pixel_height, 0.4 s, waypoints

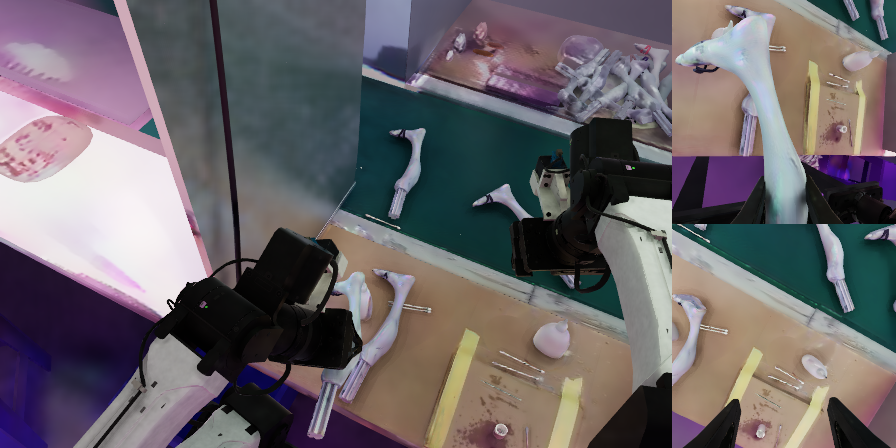R 273 605 433, 0 94 35, 100 -1 2, 65. L 13 645 332, 53 80 28, 84 -44 -31, 27. Camera 809, 0 77 64, 100 0 0

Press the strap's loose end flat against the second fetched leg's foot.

R497236188493436510501 L403319124548536551473
